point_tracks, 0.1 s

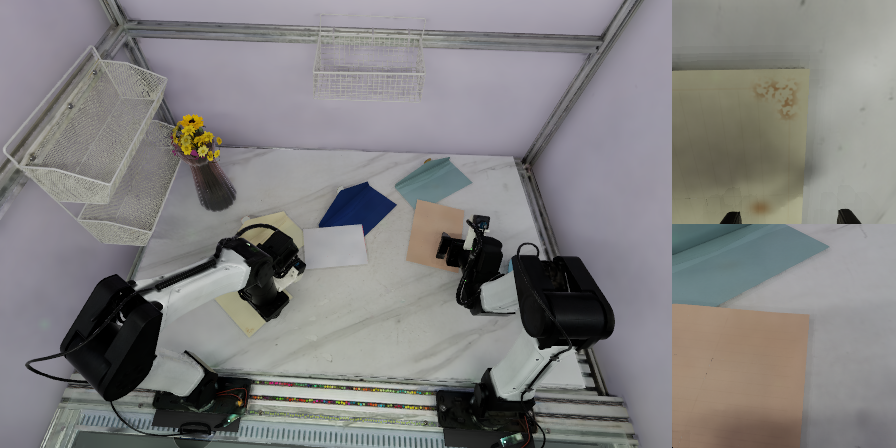R 342 40 940, 11 -51 85, 99 14 -5, 94. L -159 199 836, -1 55 83, 73 58 -38, 43. Camera 848, 0 -54 -84
0: (473.0, 266.2, 0.837)
1: (441.8, 236.0, 0.943)
2: (484.6, 242.0, 0.937)
10: (260.8, 287.0, 0.736)
11: (278.2, 316.3, 0.824)
12: (260.9, 298.6, 0.848)

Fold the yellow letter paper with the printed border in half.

0: (473.0, 266.2, 0.837)
1: (441.8, 235.9, 0.943)
2: (484.6, 242.0, 0.937)
10: (261.2, 288.2, 0.737)
11: (278.4, 317.0, 0.825)
12: (261.2, 299.5, 0.849)
